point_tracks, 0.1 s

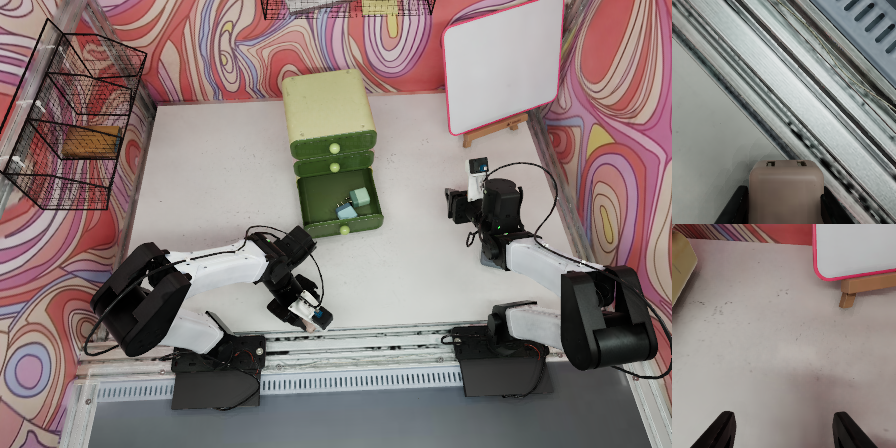R 297 -79 981, -14 -51 85, 98 -16 7, 58. L -61 212 923, 39 70 60, -66 67 -36, 41. Camera 933, -2 -47 -88
0: (484.0, 215.9, 0.879)
1: (445.6, 193.2, 0.978)
2: (477.3, 188.2, 0.983)
10: (283.8, 286.2, 0.851)
11: (299.3, 329.3, 0.912)
12: (317.8, 308.9, 0.934)

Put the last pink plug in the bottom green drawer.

0: (483.9, 216.0, 0.879)
1: (445.4, 193.3, 0.978)
2: (477.4, 188.2, 0.983)
10: (282.9, 283.4, 0.840)
11: (301.1, 324.6, 0.904)
12: (315.2, 309.0, 0.921)
